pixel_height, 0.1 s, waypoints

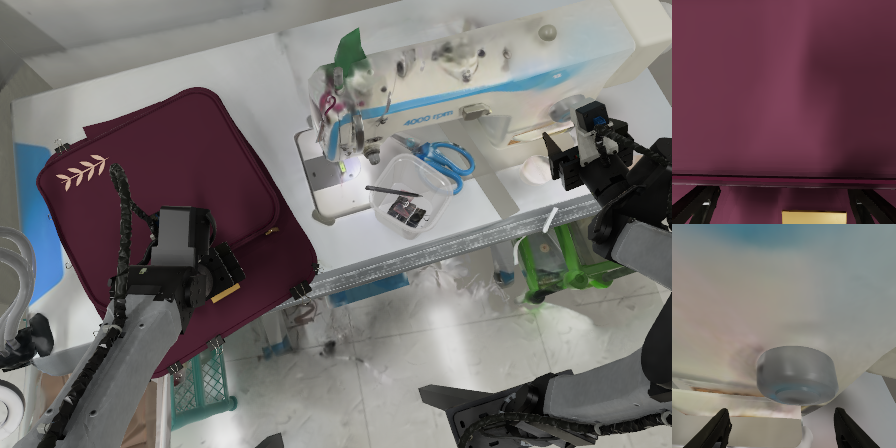R 371 657 372, -16 36 92, 89 -35 29, 72. L -231 724 141, -19 95 24, 86 4 52, 93. Camera 751, -1 95 31, 100 1 0

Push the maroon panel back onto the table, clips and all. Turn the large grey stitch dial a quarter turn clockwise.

R572117101501502500499 L192249034503499498500
